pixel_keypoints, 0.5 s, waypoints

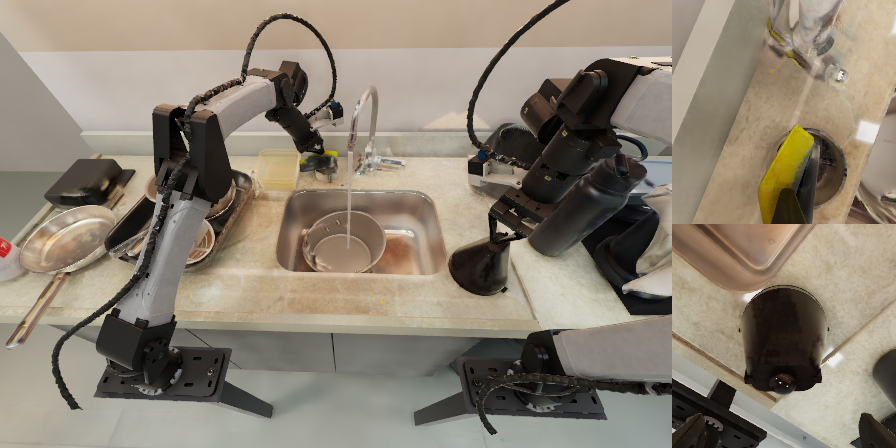R 311 2 486, 0 61 79, 77 -50 39, 92. L -44 -204 762, 47 33 82, 35 78 -52, 0. Camera 718, -2 -62 -78

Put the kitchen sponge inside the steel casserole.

R716426500655528498690478502 L458347496490400472481375512
